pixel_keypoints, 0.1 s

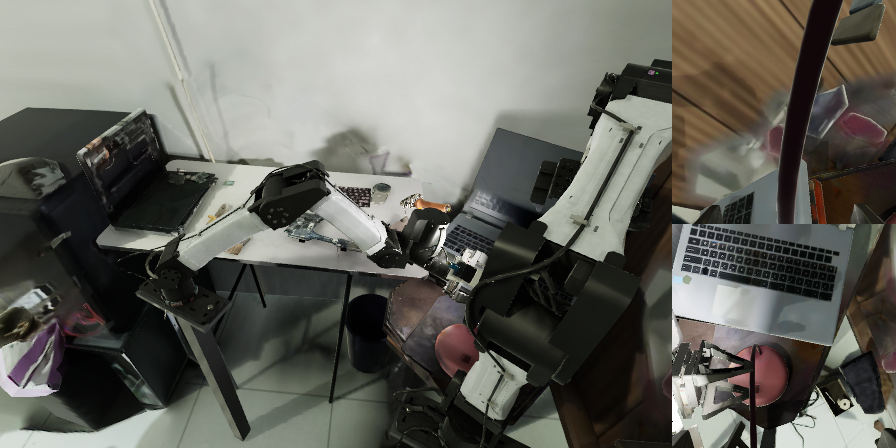R 374 -16 561, 24 41 88, 87 31 -39, 95. L 321 136 724, 85 45 -27, -47 88 1, 65. Camera 663, 0 -76 -65

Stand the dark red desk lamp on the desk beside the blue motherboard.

R769422500696468501782502498 L607563502652635507672576509
